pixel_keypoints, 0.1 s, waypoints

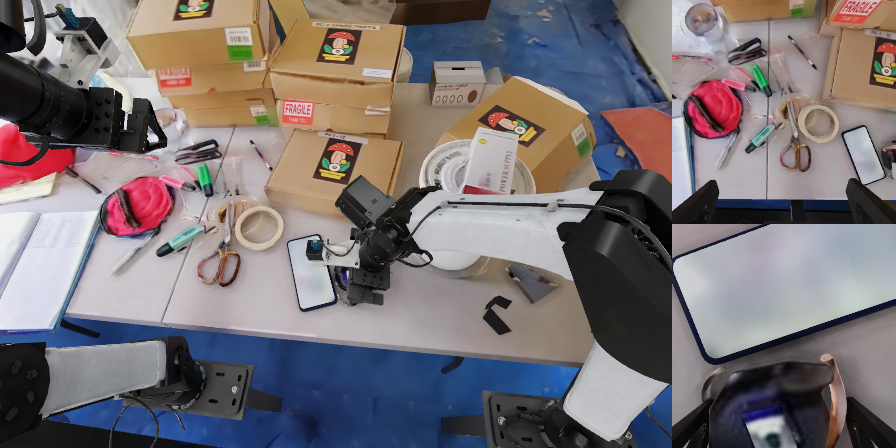R 38 102 640, -28 49 83, 8 -85 53, 95. L -288 -117 449, 8 5 100, 99 6 -8, 95. Camera 621, -5 -52 -85

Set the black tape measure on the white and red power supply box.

R541539500517615506520543495
